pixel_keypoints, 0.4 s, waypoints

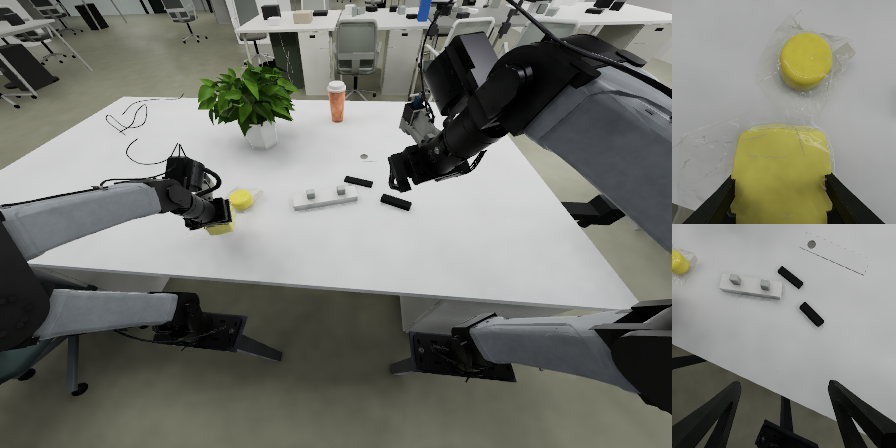R 160 -95 433, -12 17 98, 94 -29 17, 91. L -359 -17 638, -10 17 98, 97 -21 13, 66. Camera 577, -3 -60 -80

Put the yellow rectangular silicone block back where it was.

R614387500550443499600422501 L319451579350466564332475557
